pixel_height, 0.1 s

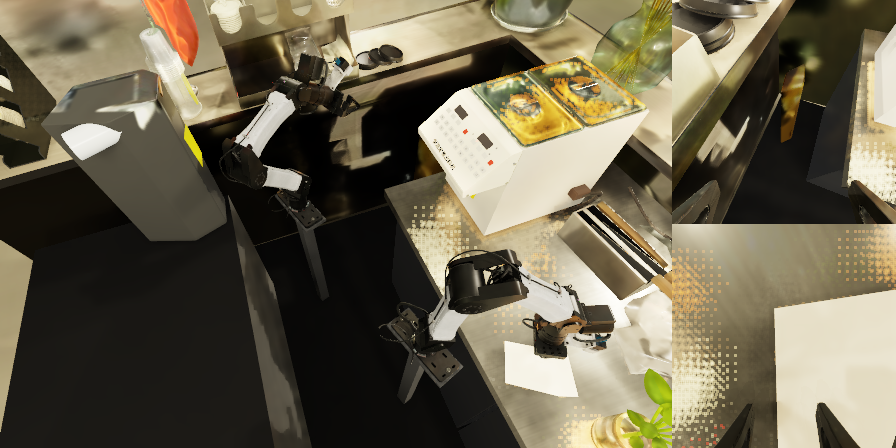R 459 1026 286, 16 99 -5, -24 -1 -97, 46. L -27 760 999, 66 58 48, 60 -3 -80, 95. Camera 1058, -7 82 56, 100 8 0

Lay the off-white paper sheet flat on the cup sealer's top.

R540349018500501500499 L347100299
